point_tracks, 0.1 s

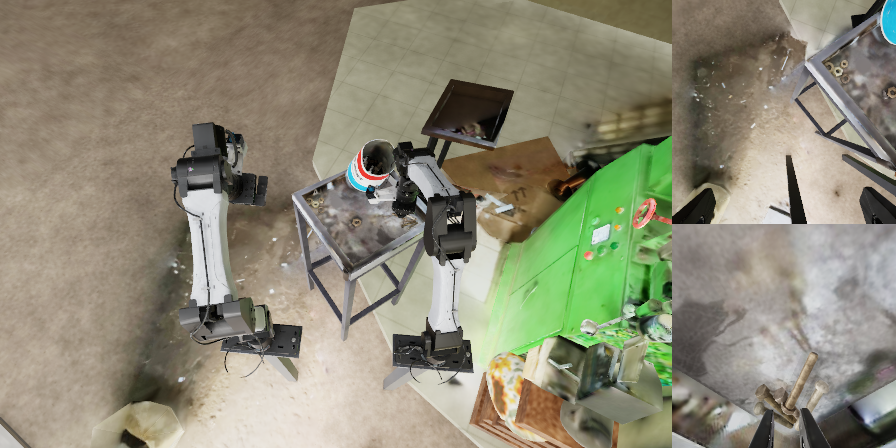R 203 -35 1103, 1 53 85, 22 -83 51, 18. L -218 -74 832, 5 4 100, 100 8 -5, 95. Camera 988, 1 -50 -87
0: (407.5, 189.3, 1.001)
1: (400.4, 217.8, 1.094)
2: (402.0, 207.9, 1.113)
10: (224.8, 184.8, 0.712)
11: (267.3, 194.1, 0.829)
12: (219.3, 190.6, 0.835)

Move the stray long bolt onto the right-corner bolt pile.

0: (407.8, 190.0, 1.004)
1: (401.2, 218.0, 1.097)
2: (402.8, 208.3, 1.116)
